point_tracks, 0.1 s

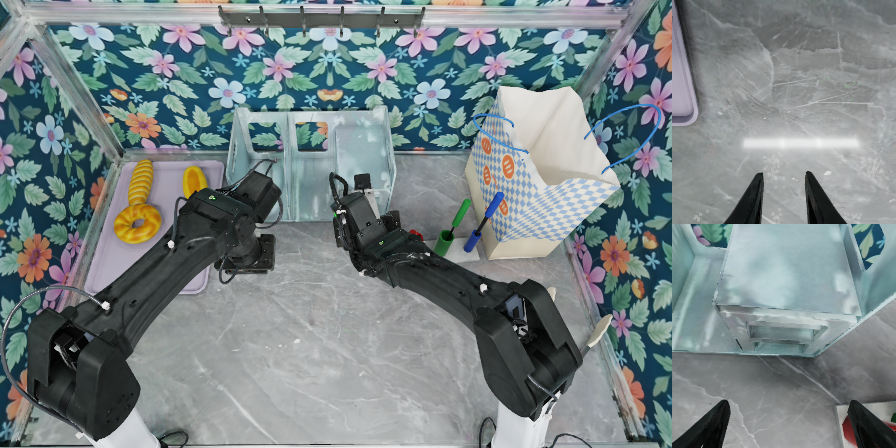R 66 -7 871, 4 -30 95, 99 -10 -8, 87. L -160 80 784, -2 37 93, 100 0 2, 30. Camera 853, 1 -53 -85
0: (368.6, 239.6, 0.756)
1: (342.0, 223.4, 0.875)
2: (391.9, 218.5, 0.867)
10: (241.0, 245.3, 0.673)
11: (266.3, 265.5, 0.785)
12: (240.2, 265.5, 0.784)

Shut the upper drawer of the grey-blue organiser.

0: (371.1, 237.1, 0.746)
1: (343.1, 219.4, 0.863)
2: (393.4, 215.2, 0.857)
10: (241.0, 245.2, 0.673)
11: (266.1, 265.4, 0.784)
12: (240.2, 265.4, 0.783)
